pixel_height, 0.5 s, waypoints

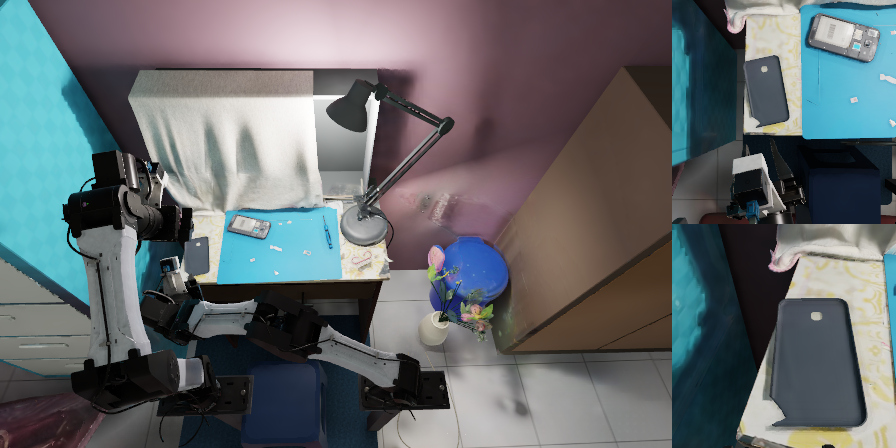R -381 921 432, -25 47 85, 96 3 26, 40. L -335 667 430, -2 89 45, 100 1 2, 95. Camera 977, 2 83 55, 100 -2 0

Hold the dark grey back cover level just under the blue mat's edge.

R181280056505502498499
